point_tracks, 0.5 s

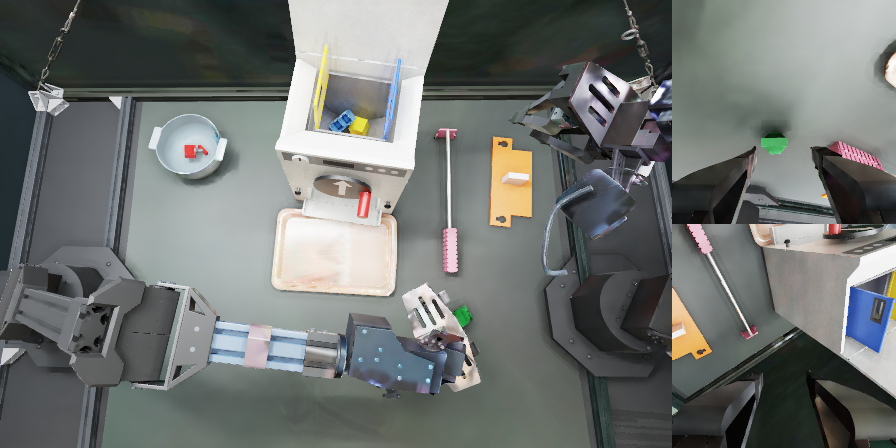R 231 -118 458, -40 -19 90, -81 -38 -44, 35. L 189 157 630, 38 -1 93, -46 -87 18, 47. Camera 703, -1 -22 -98
0: (640.7, 120.2, 0.350)
1: (542.5, 136.9, 0.470)
2: (515.1, 114.1, 0.446)
10: (442.1, 340.6, 0.519)
11: (440.6, 301.2, 0.636)
12: (461.6, 338.4, 0.624)

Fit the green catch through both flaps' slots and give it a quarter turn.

0: (640.9, 120.6, 0.350)
1: (542.7, 137.3, 0.470)
2: (515.0, 114.2, 0.446)
10: (449.0, 342.3, 0.527)
11: (447.0, 303.2, 0.644)
12: (467.6, 339.9, 0.631)
